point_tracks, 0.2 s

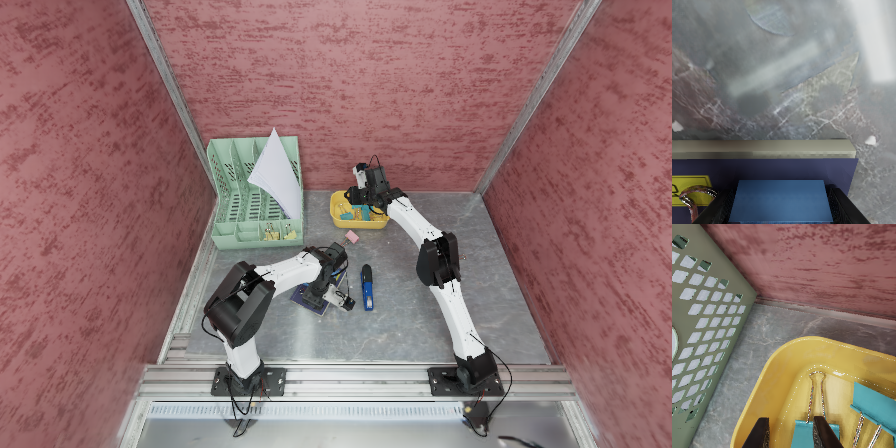R 52 -112 1047, -54 -12 83, 84 -10 53, 28. L -51 246 893, -1 61 79, -46 70 -55, 59. Camera 886, 1 -61 -79
0: (369.6, 195.7, 0.947)
1: (344.4, 195.0, 1.034)
2: (354.6, 194.5, 1.060)
10: (319.1, 283.0, 0.798)
11: (314.4, 309.7, 0.871)
12: (326.1, 289.3, 0.914)

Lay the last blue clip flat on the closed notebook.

10: (319.2, 280.5, 0.787)
11: (314.0, 308.4, 0.859)
12: (326.8, 286.6, 0.904)
